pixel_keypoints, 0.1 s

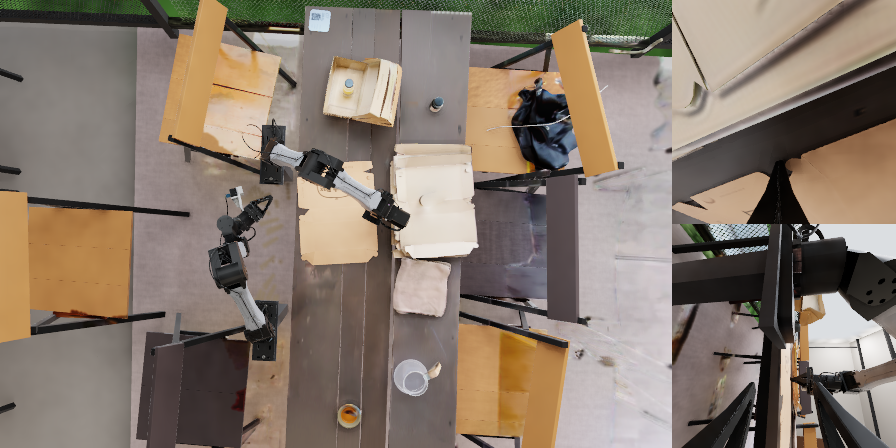R -236 -87 1968, 74 -66 14, 14 -5 -99, 61. L 137 -51 1977, -2 1 100, -47 88 -2, 0. Camera 1987, 0 -3 -100

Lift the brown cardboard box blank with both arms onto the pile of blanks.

R408497500433465497434462503 L537474507530478506533471506
